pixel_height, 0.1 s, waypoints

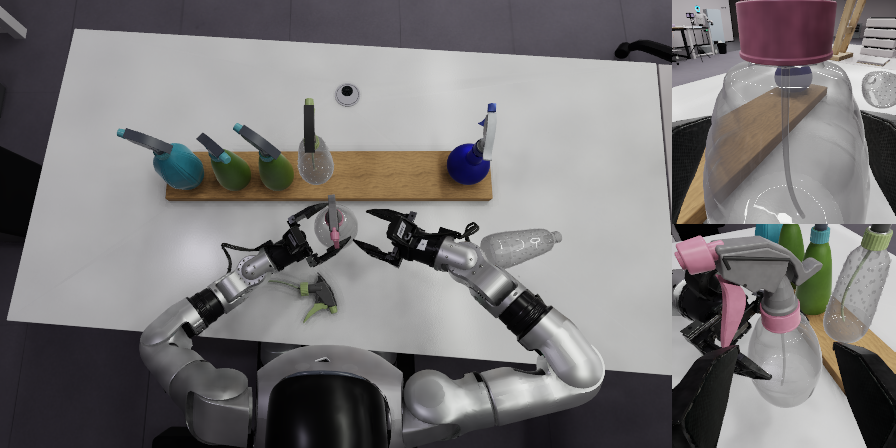R 40 673 131, -84 37 39, 43 4 90, 51. L -14 737 151, 86 -2 52, 52 -2 -86, 71. Camera 859, -2 98 20, 100 2 0

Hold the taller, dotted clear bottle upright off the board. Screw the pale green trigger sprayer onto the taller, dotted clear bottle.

R390193188483539486501 L355183131502464499462
